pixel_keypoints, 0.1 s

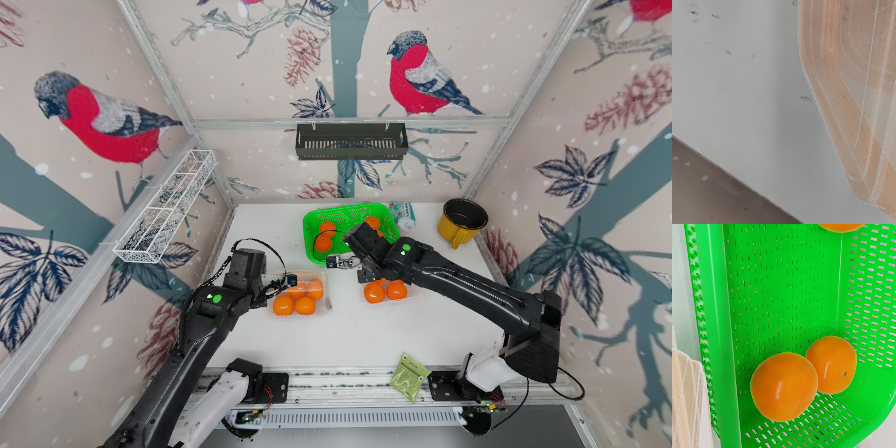R 78 89 674, -13 0 99, -13 -99 -2, 92. L -231 158 661, -16 2 99, 3 100 -1, 93. Camera 804, -1 -64 -77

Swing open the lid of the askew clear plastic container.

R534523520528554508520496524 L411562502424583500423526507
